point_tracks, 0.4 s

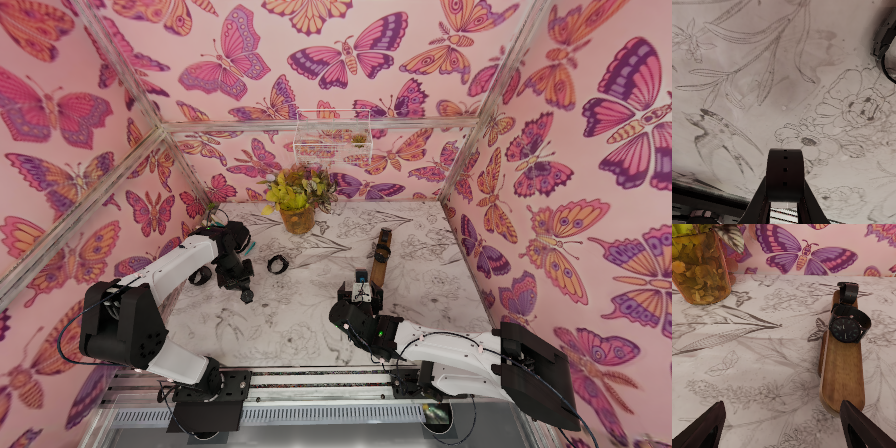R 69 191 693, 0 -44 90, 100 -2 -1, 84. L -304 205 734, 2 70 72, 91 -31 27, 20. Camera 798, -1 -64 -77
0: (362.3, 316.9, 0.585)
1: (341.7, 285.6, 0.693)
2: (375.0, 285.1, 0.692)
10: (230.8, 265.6, 0.648)
11: (250.1, 283.6, 0.740)
12: (237.6, 288.3, 0.729)

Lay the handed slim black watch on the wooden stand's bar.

0: (342.4, 331.5, 0.570)
1: (320.0, 298.5, 0.672)
2: (354.0, 293.9, 0.678)
10: (271.4, 259.9, 0.647)
11: (282.8, 279.9, 0.736)
12: (276.8, 281.7, 0.732)
